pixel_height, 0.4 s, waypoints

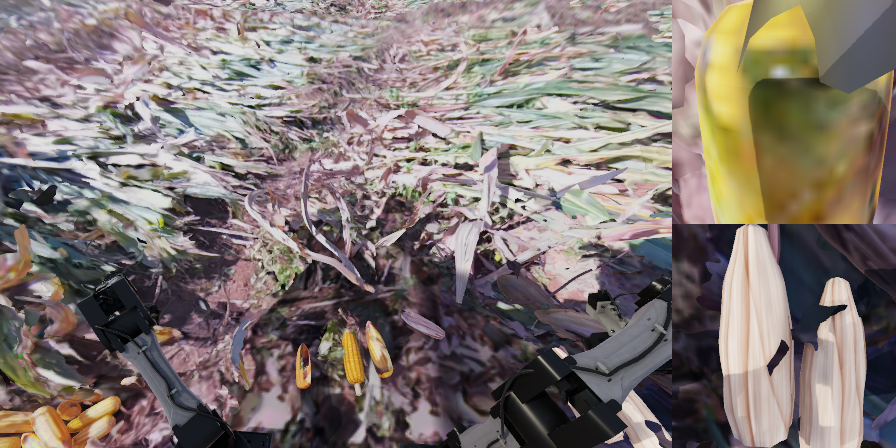R 525 615 223, 23 97 2, 97 -23 -4, 68. L -607 958 456, 0 100 -6, -1 6 100, 51. Camera 1023, -1 71 71, 100 1 0

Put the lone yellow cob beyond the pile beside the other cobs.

R614367407500500500499 L160329098507547504489
